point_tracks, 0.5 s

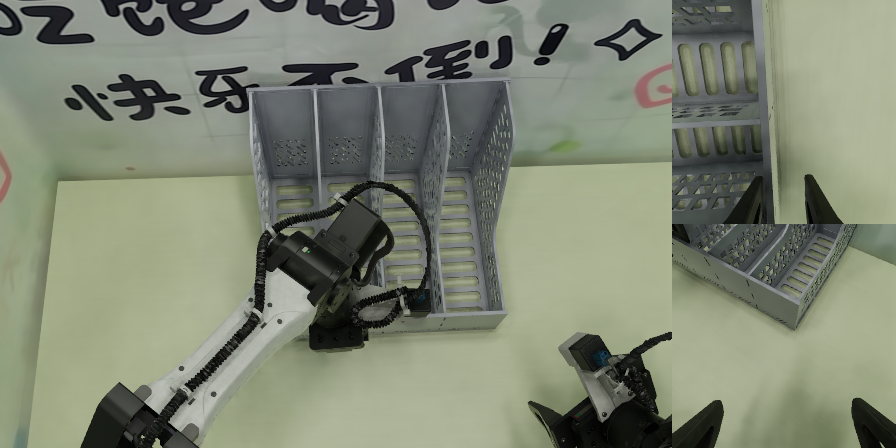R 280 196 902, -41 -27 87, 82 -53 22, 93. L 20 132 971, 24 38 89, 3 92 -40, 29. Camera 1050, 0 -36 -93
0: (642.8, 437.1, 0.797)
1: (531.2, 413.3, 0.889)
2: (601.0, 359.3, 0.914)
10: (327.9, 298.6, 0.864)
11: (351.7, 344.0, 0.961)
12: (350.4, 307.2, 0.980)

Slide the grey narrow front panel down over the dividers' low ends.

0: (642.8, 437.0, 0.797)
1: (530.9, 413.4, 0.889)
2: (601.2, 358.9, 0.914)
10: (254.7, 298.8, 0.809)
11: (288.9, 343.6, 0.908)
12: (288.1, 303.8, 0.927)
